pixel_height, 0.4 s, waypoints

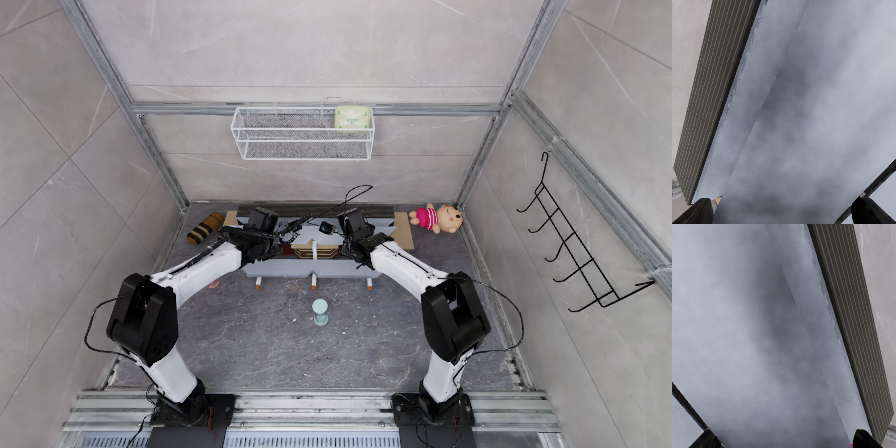R 66 728 572, 0 68 74, 39 -68 62, 70. L -210 731 577, -4 68 73, 40 68 -62, 72. Camera 888, 0 76 65, 100 0 0

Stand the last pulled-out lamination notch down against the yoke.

R356223190536503508498 L270222188536499492496
